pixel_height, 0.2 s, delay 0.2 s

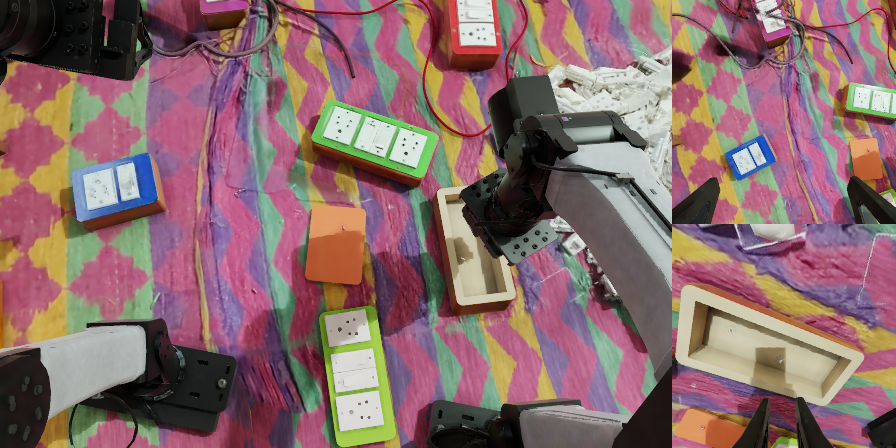R 196 615 195, 0 100 -1, 50 -1 -86, 21. L -226 381 315, 9 87 49, 98 1 -19, 95. Camera 704, 0 94 33, 100 0 0

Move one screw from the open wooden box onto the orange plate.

R477249062499549505499 L094040323
